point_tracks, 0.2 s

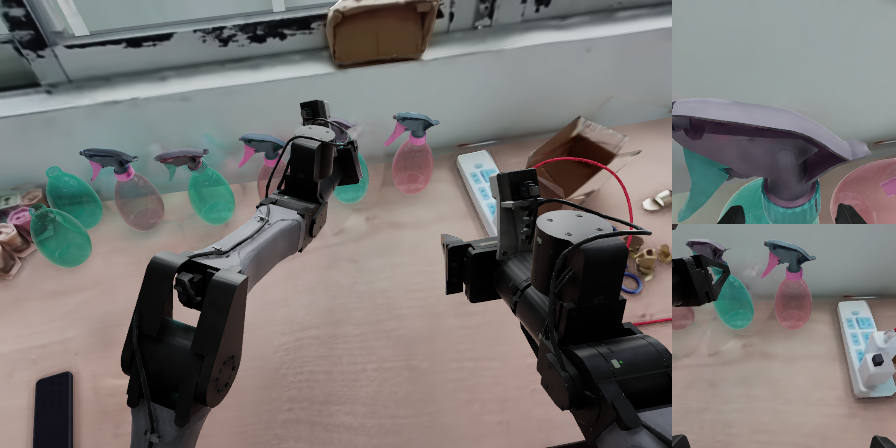R 184 15 573, -13 -43 89, 99 -14 7, 91. L 9 -136 827, 27 -53 80, 92 -8 -37, 49. Camera 713, -4 -61 -79
0: (531.5, 289.4, 0.466)
1: (439.7, 242.2, 0.569)
2: (525.2, 229.3, 0.577)
10: (320.8, 178.8, 0.731)
11: (358.7, 145.8, 0.814)
12: (323.4, 151.2, 0.840)

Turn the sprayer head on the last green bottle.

0: (531.4, 289.4, 0.466)
1: (439.3, 242.3, 0.569)
2: (525.6, 229.3, 0.577)
10: (324.3, 179.0, 0.736)
11: (359.7, 144.2, 0.819)
12: (324.3, 150.1, 0.843)
